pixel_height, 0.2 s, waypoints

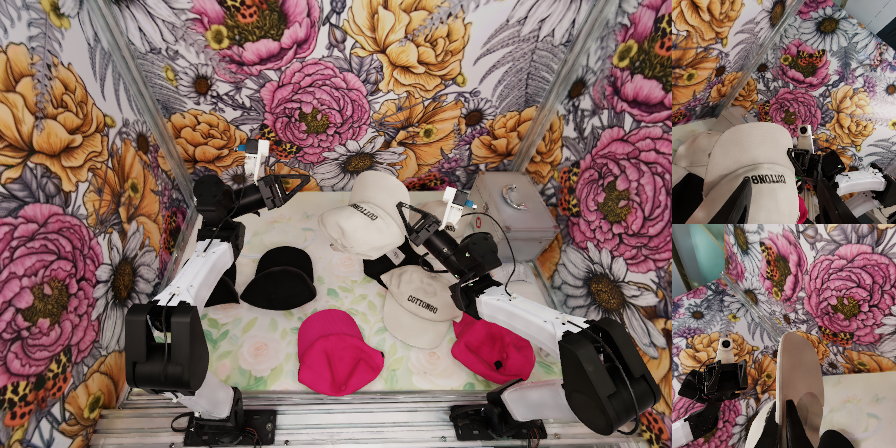R 142 528 501, -66 -30 69, 36 68 64, 6. L -75 463 522, 94 -16 32, 16 -62 -77, 48. Camera 866, -1 76 65, 100 1 0

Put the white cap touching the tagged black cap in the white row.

R410202372499489523495 L303177405481506494501
